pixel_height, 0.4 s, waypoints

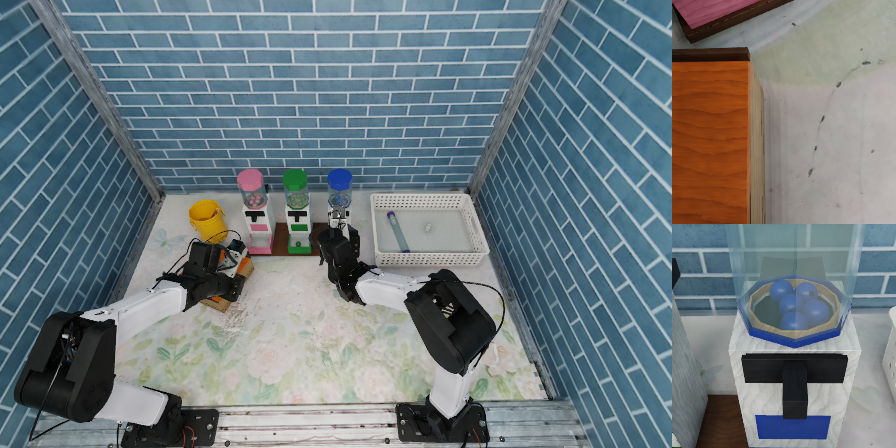R 10 708 567, -1 30 95, 100 -1 1, 46. L -271 807 458, 23 82 53, 92 0 -40, 0. Camera 867, 0 77 64, 100 0 0

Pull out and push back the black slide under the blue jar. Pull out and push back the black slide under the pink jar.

R339222149500500501501 L241280076500502501513
